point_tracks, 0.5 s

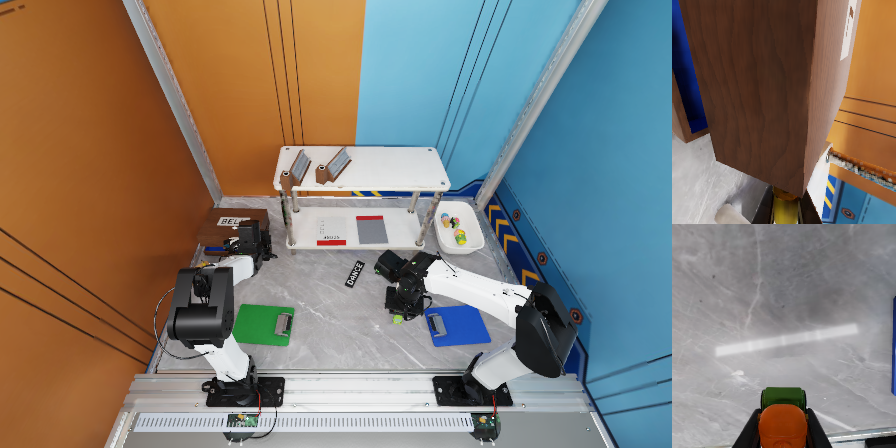R 184 262 813, -2 65 76, 98 16 -12, 27. L -248 50 972, -1 -23 97, 3 -97 -23, 15. Camera 863, 1 -65 -76
0: (407.1, 294.6, 0.721)
1: (390.4, 311.3, 0.815)
2: (406.6, 314.6, 0.810)
10: (256.6, 249.2, 0.855)
11: (265.5, 233.4, 0.968)
12: (265.8, 243.1, 0.976)

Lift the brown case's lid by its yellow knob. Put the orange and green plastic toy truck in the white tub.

0: (427.6, 273.9, 0.708)
1: (413.0, 292.4, 0.804)
2: (419.9, 293.5, 0.802)
10: (255.1, 232.1, 0.834)
11: (264.2, 217.1, 0.945)
12: (264.6, 225.5, 0.953)
